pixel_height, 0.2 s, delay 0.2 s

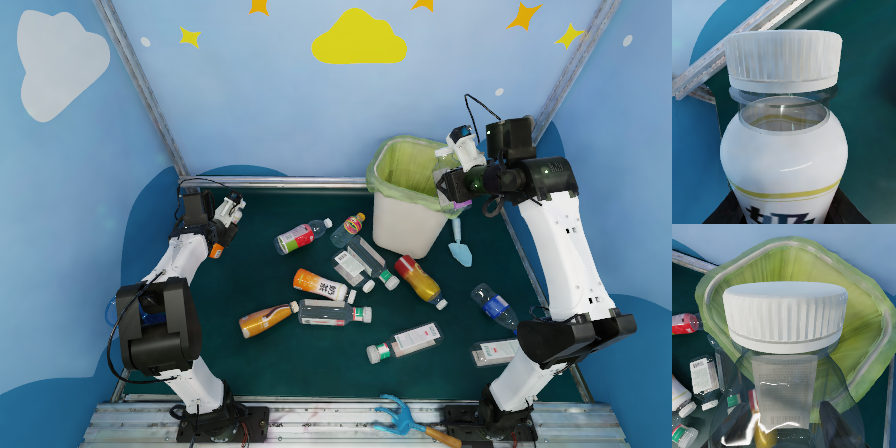R 271 494 535, -23 69 69, 92 -7 38, 49. L -311 709 581, -2 68 73, 85 39 -34, 41. Camera 862, 1 77 64, 100 -1 0

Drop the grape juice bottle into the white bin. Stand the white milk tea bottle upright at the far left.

R443150400528513514497 L218209191535485488496
